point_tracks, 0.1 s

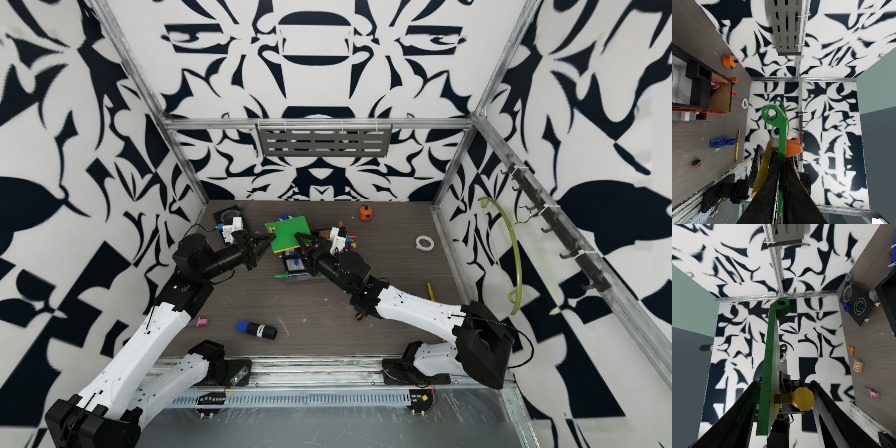R -102 51 684, -78 -54 33, -11 64 76, 52. L -176 38 669, 80 -40 45, 11 -63 -77, 6. Camera 891, 1 -63 -77
0: (332.4, 268.1, 0.644)
1: (298.9, 234.5, 0.656)
2: (299.1, 249.6, 0.711)
10: (226.9, 258.8, 0.615)
11: (270.6, 235.2, 0.659)
12: (271.5, 240.8, 0.679)

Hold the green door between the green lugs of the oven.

0: (332.5, 268.0, 0.643)
1: (298.9, 234.5, 0.656)
2: (299.2, 249.5, 0.711)
10: (226.9, 258.8, 0.615)
11: (270.7, 235.9, 0.661)
12: (271.4, 240.2, 0.677)
